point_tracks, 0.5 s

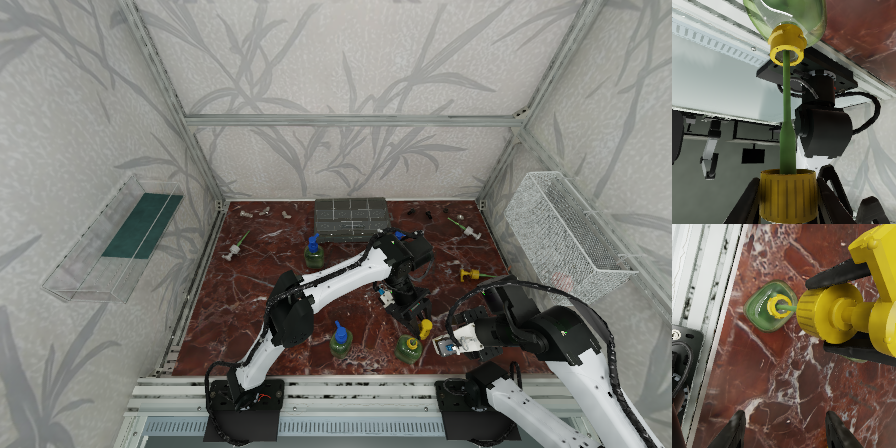R 282 264 659, -34 39 86, -28 -91 30, 47. L 209 258 671, 46 88 12, 78 -46 43, 32. Camera 886, -1 -64 -77
0: (495.9, 331.5, 0.556)
1: (459.7, 348.9, 0.649)
2: (448.2, 319.8, 0.669)
10: (400.9, 287.9, 0.656)
11: (428.7, 323.4, 0.682)
12: (414.9, 336.7, 0.660)

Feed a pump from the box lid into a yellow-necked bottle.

0: (496.0, 331.5, 0.556)
1: (459.6, 348.7, 0.649)
2: (448.3, 320.0, 0.669)
10: (401.6, 288.6, 0.663)
11: (424.6, 328.0, 0.682)
12: (419.3, 333.1, 0.673)
